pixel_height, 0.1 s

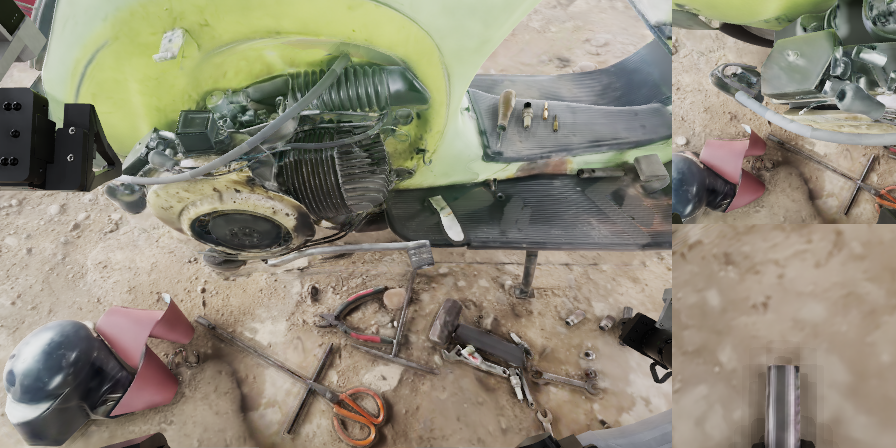R 615 740 196, 19 80 57, 85 15 -50, 16. L -257 249 213, 0 89 45, 100 0 1, 92. Camera 755, 0 86 52, 100 0 0

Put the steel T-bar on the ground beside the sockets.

R632323017502501498485 L059166506
